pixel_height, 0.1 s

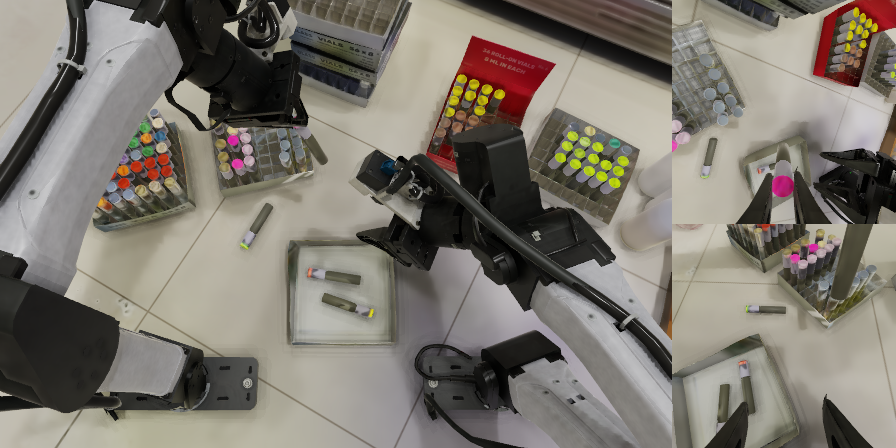R 45 573 196, -69 66 28, 41 4 91, 50. L -53 493 293, 45 89 10, 89 -43 -17, 14. Camera 710, -1 95 31, 100 1 0

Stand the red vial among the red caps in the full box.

R364242110496487483501 L264114218516498523493
